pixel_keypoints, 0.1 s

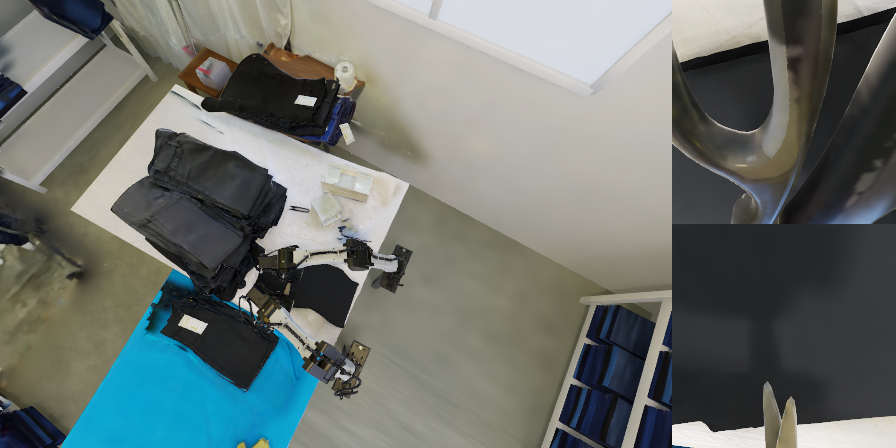R -190 231 1243, -8 52 85, 97 25 -7, 8. L -209 302 1221, 8 4 100, -95 -31 8, 23. Camera 1364, 0 -29 -96

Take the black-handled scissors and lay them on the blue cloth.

R453566501453583501457584502 L441621502447610501451612502
